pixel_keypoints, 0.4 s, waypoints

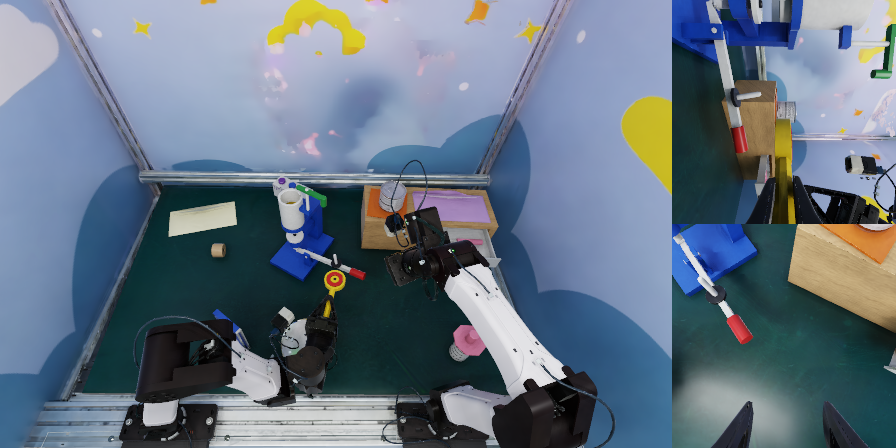R 152 98 790, -18 16 97, 92 -33 22, 50. L -17 183 779, 20 -76 62, 0 -63 -77, 13. Camera 880, 2 -63 -77

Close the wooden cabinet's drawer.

R609565506570560508599545505 L479654546482582552482588538
